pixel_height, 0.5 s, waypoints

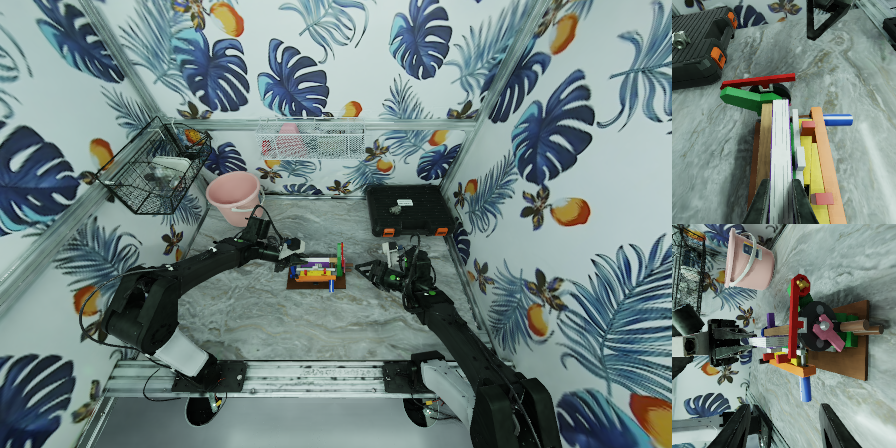R 88 644 328, -79 39 47, 47 88 6, 50. L -106 664 379, 86 50 6, 0 13 -99, 16. Camera 808, 0 78 63, 100 0 0

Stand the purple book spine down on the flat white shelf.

R363271163500500500501 L305262121502500500484
